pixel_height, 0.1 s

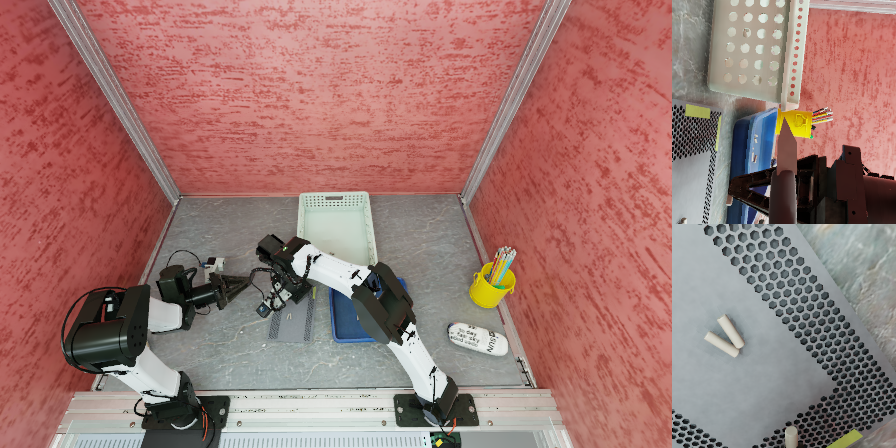R -132 832 419, -13 99 7, -76 -15 63, 3. L -256 785 436, 90 14 42, 11 -99 8, 10. Camera 888, 0 77 64, 100 0 0

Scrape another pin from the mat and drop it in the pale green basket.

R295294084497531508497 L246283103500500500490
